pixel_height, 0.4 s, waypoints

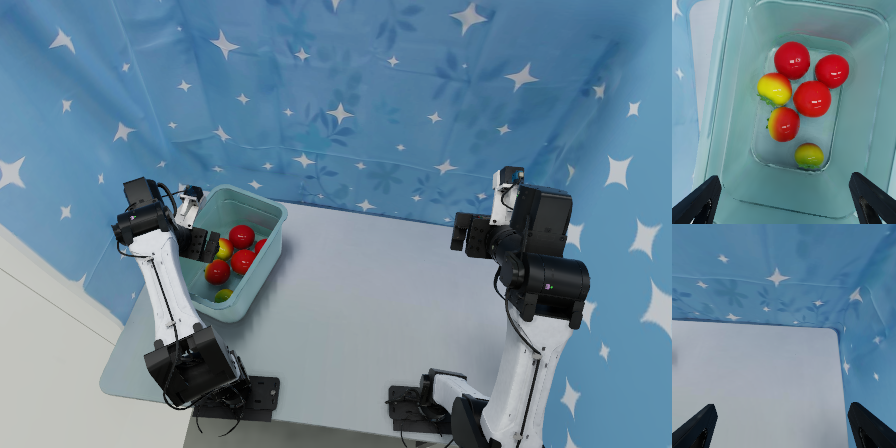R 286 553 385, 8 64 76, 99 -1 -10, 94. L -296 736 448, 7 90 43, 97 3 -22, 94. Camera 971, 2 82 57, 100 -3 0

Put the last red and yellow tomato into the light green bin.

R485226418500500500501 L196243239501500499501
